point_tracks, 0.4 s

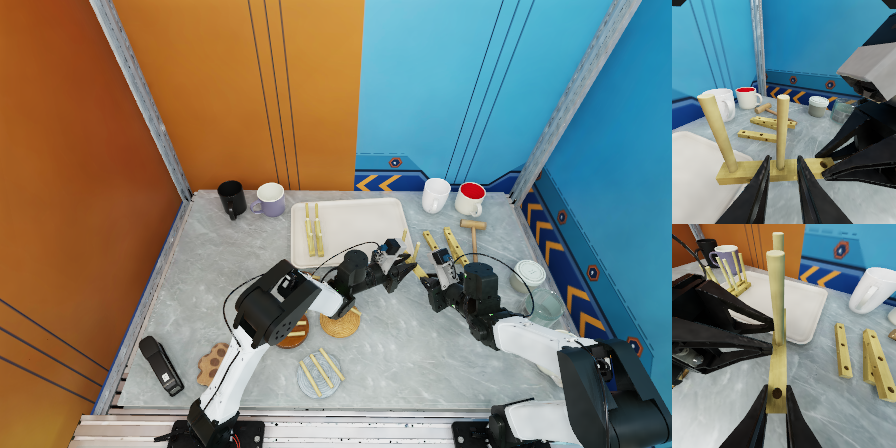R 237 144 903, -42 -24 87, 87 -38 32, 18. L 194 99 916, 91 -29 31, 42 67 -61, 28. Camera 874, 0 -65 -76
0: (460.8, 299.1, 0.799)
1: (421.2, 282.3, 0.898)
2: (432.6, 276.1, 0.909)
10: (369.7, 276.4, 0.878)
11: (414.5, 268.1, 0.901)
12: (404.4, 254.7, 0.930)

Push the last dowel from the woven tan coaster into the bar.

0: (460.2, 299.7, 0.800)
1: (423.6, 282.0, 0.902)
2: (429.6, 278.7, 0.909)
10: (350.3, 273.4, 0.839)
11: (396.7, 274.7, 0.870)
12: (389.3, 258.7, 0.897)
